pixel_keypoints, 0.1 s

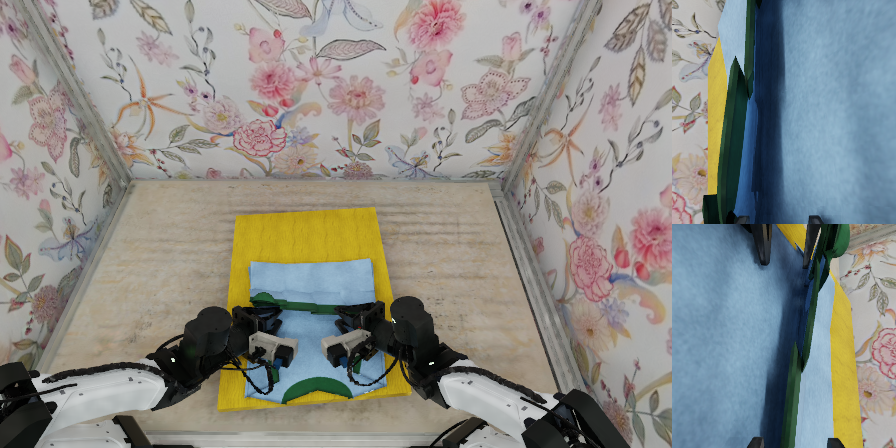R 9 189 823, -76 -19 62, -5 -93 -36, 28. L -125 195 842, 62 -25 74, -7 93 37, 26. Camera 877, 0 -64 -77

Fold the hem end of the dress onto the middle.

R554666496505645496505613490 L394674481446647474444616468
